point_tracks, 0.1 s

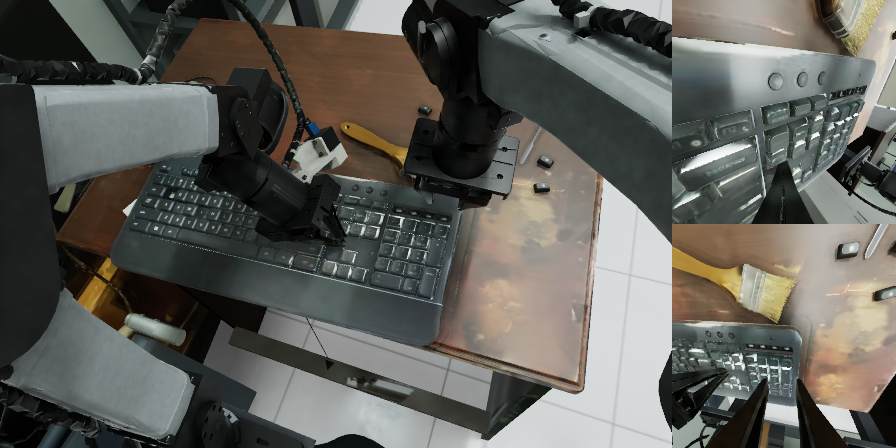R 124 -30 529, 5 42 90, 96 25 -17, 31. L 4 18 591, 65 47 60, 71 -9 -70, 0. Camera 547, -17 -47 -87
0: (469.0, 133.6, 0.421)
1: (424.3, 192.1, 0.533)
2: (469.6, 202.9, 0.525)
10: (268.8, 188.8, 0.519)
11: (344.8, 238.1, 0.584)
12: (333.4, 239.2, 0.598)

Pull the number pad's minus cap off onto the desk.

0: (466.1, 139.2, 0.425)
1: (423.1, 199.2, 0.536)
2: (467.8, 209.5, 0.528)
10: (272.2, 196.5, 0.529)
11: (344.4, 246.7, 0.594)
12: (332.8, 247.7, 0.608)
